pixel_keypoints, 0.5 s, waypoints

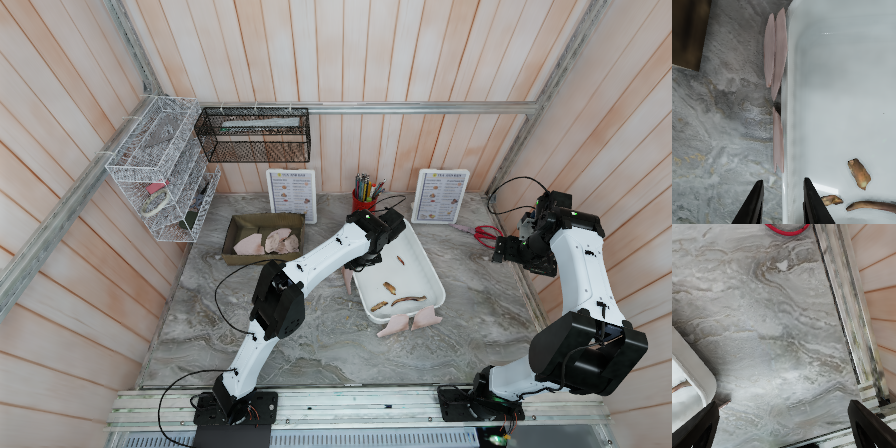R 468 105 784, 9 42 90, 94 27 -22, 94. L 56 106 866, -15 33 93, 97 -14 20, 28. Camera 879, -1 -63 -78

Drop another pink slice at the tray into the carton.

R700536500652550502701570499 L529541516524554513511557513
